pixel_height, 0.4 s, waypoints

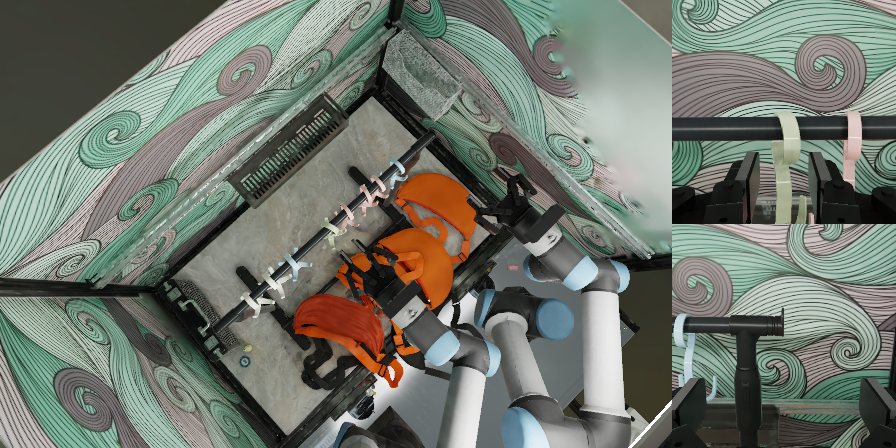R 333 968 255, -70 0 72, 72 0 70, 85. L 34 971 102, -68 0 74, 74 1 68, 28. Camera 1645, 0 99 17, 100 0 0

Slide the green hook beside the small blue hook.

R484184677500500500501 L341236676501500500501
